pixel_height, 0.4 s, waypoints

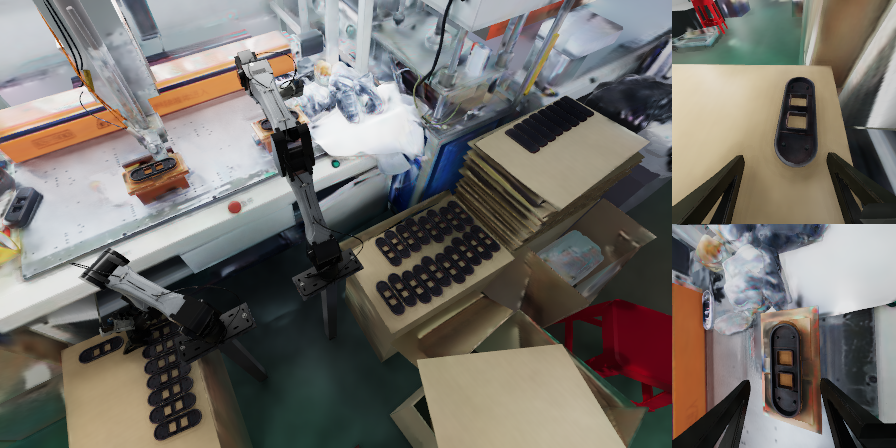R -187 719 918, 21 84 51, 45 38 -81, 74. L -727 1169 292, -69 49 -53, -59 5 81, 88. Camera 1184, 0 84 55, 100 0 0

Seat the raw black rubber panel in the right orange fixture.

R282113476499499501501 L131336034502499504501
